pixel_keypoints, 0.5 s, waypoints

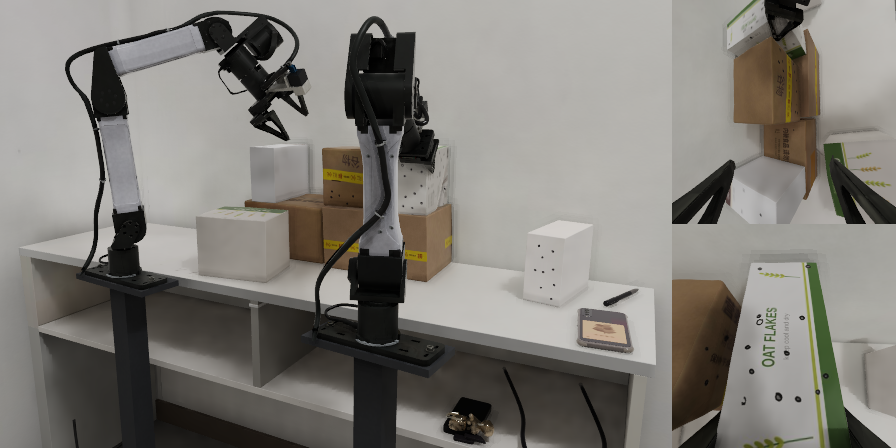R 171 -122 1221, 34 50 80, 90 9 -44, 65. L -93 -224 1260, 64 70 33, -42 67 -61, 91. Camera 370, 0 -98 -20

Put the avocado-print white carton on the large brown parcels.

R565363500555414505605418494 L422286500445372498471328502
